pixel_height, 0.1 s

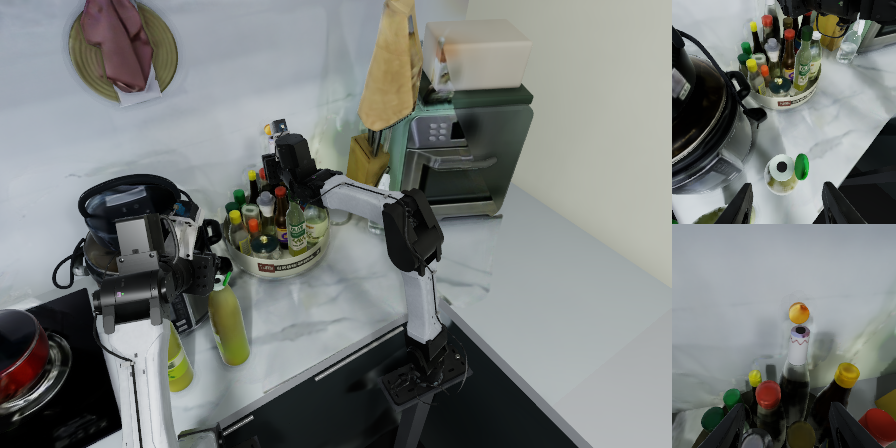R -145 657 952, -37 25 90, 92 0 38, 59. L -235 600 538, 16 60 79, 98 0 -20, 49. Camera 973, 0 68 73, 100 0 0

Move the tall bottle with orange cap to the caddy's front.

R278152310500509500493 L203262373500500500501
